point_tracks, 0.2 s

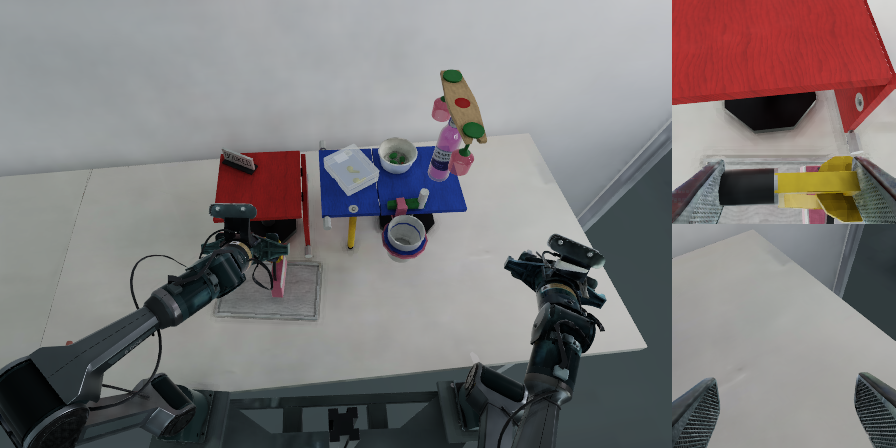R 407 78 744, 40 -31 86, 88 39 -27, 80. L -169 34 815, 4 -18 98, 100 2 -4, 72. Camera 916, 1 -54 -84
0: (556.1, 294.8, 0.640)
1: (524.3, 254.4, 0.757)
2: (578.5, 276.4, 0.730)
10: (237.7, 255.3, 0.697)
11: (276.5, 240.6, 0.813)
12: (232.4, 239.8, 0.816)

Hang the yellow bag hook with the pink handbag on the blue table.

0: (556.2, 294.8, 0.640)
1: (524.2, 254.3, 0.757)
2: (578.6, 276.5, 0.730)
10: (267.0, 260.9, 0.685)
11: (298.8, 245.5, 0.801)
12: (260.1, 244.1, 0.804)
